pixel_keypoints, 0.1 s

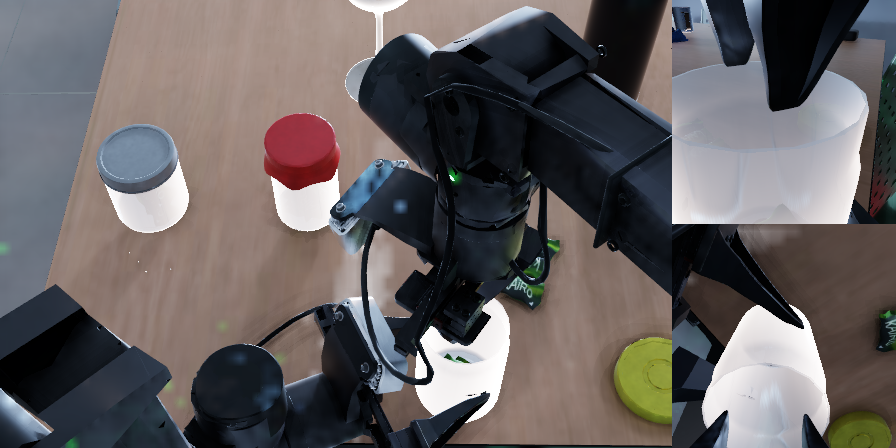R 97 65 662, 4 57 82, 61 -66 43, 36. L 92 112 720, 92 -32 23, 39 74 -55, 71. Camera 705, -5 -58 -81

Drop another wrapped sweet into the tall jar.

R645490504608674501653590504 L477789500629746516600671485
